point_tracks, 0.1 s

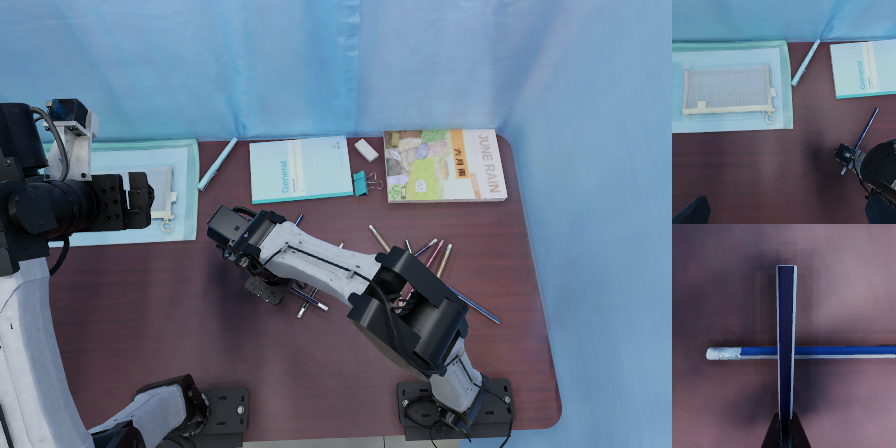R -103 109 857, -1 35 94, 50 -81 31, 6. L -295 -37 603, -1 -16 99, 100 -3 1, 95. Camera 867, 1 -36 -93
0: (273.5, 264.7, 0.745)
1: (277.5, 287.9, 0.853)
2: (284.8, 276.2, 0.861)
10: (58.7, 207.3, 0.484)
11: (155.6, 194.9, 0.603)
12: (68.3, 197.4, 0.602)

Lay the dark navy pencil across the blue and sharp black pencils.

0: (274.8, 266.6, 0.751)
1: (279.7, 287.9, 0.861)
2: (285.4, 278.9, 0.867)
